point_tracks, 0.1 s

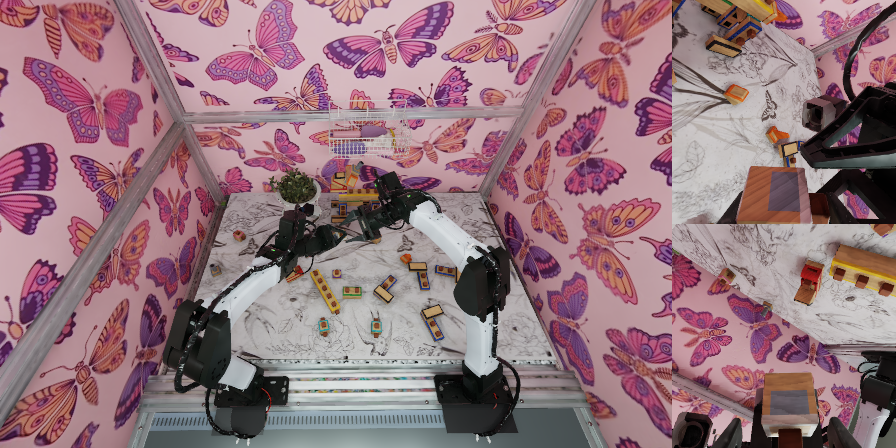R 32 26 845, -81 39 44, 35 92 -17, 49. L 7 37 848, 74 -16 65, 57 -36 -74, 42. Camera 908, -2 -62 -79
0: (381.8, 216.8, 0.793)
1: (342.5, 222.1, 0.851)
2: (350.6, 243.4, 0.839)
10: (306.0, 244.6, 0.770)
11: (344.4, 232.8, 0.825)
12: (332.5, 239.5, 0.871)

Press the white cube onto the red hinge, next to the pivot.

0: (375.4, 219.8, 0.795)
1: (336.7, 224.0, 0.854)
2: (344.6, 245.6, 0.844)
10: (306.0, 244.7, 0.770)
11: (340.2, 235.1, 0.841)
12: (336.4, 237.3, 0.856)
